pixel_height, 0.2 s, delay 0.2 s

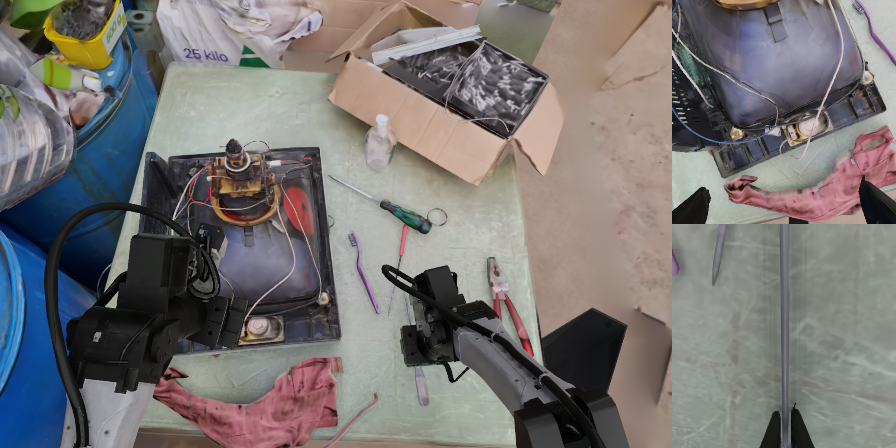R 161 912 219, -14 99 9, 99 13 10, 5. L -173 684 233, 11 88 46, 96 2 -28, 91. Camera 931, 1 88 47, 100 -1 0

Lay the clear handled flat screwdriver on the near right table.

R417352019499500500495 L209303248
